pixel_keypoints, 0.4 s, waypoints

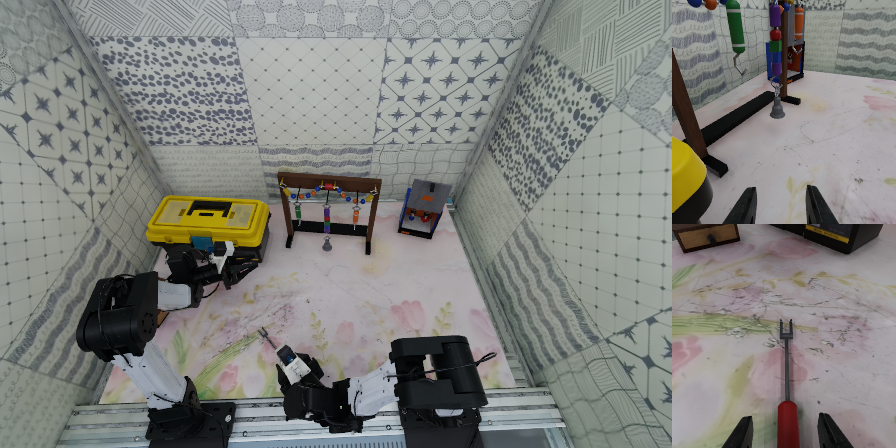R -129 360 754, -62 -22 75, 72 -52 45, 40. L -252 112 861, 90 -26 35, 43 69 -58, 31. Camera 876, 2 -64 -77

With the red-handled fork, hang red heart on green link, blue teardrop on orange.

R477752503444717508460696502 L374574500418567496414544503
